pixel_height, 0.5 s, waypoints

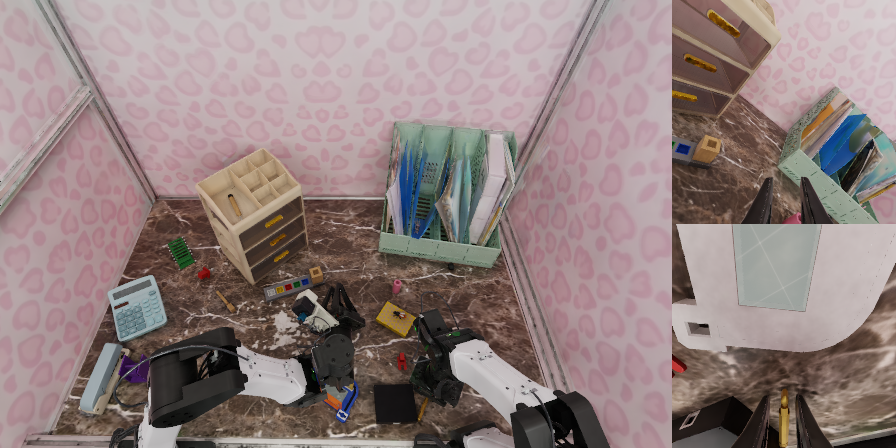R 199 894 235, -5 100 -6, 87 1 -50, 23. L -7 728 404, -3 0 100, 75 -67 2, 22. Camera 912, -1 77 63, 100 1 0

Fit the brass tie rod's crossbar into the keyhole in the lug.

R429393017500500499477 L336292183500500500501
